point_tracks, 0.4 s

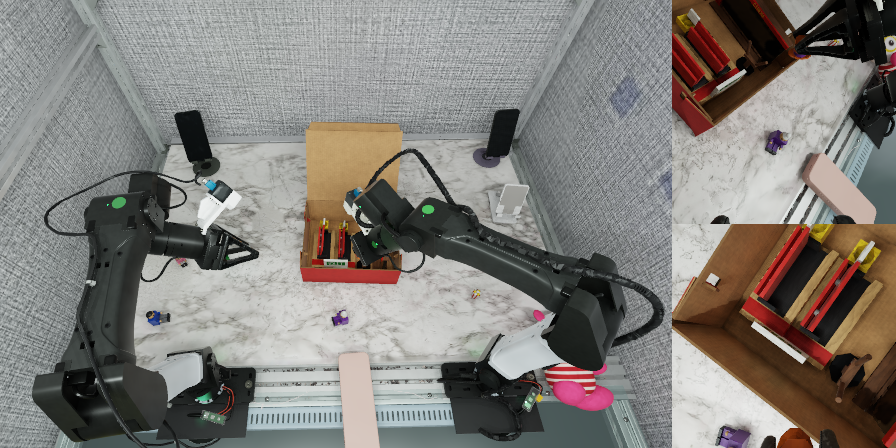R 53 52 793, -37 21 90, 83 -37 43, 17. L -167 49 678, 80 17 57, 53 22 -82, 46. Camera 856, 0 -55 -84
0: (387.6, 237.8, 0.685)
1: (353.4, 250.9, 0.785)
2: (366.8, 244.2, 0.801)
10: (179.7, 240.6, 0.609)
11: (253.1, 255.0, 0.651)
12: (241.3, 245.2, 0.705)

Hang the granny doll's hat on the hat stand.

0: (375.7, 229.1, 0.699)
1: (360.0, 238.0, 0.816)
2: (369.5, 236.5, 0.819)
10: (154.5, 238.5, 0.598)
11: (229.0, 243.3, 0.668)
12: (209.1, 242.6, 0.711)
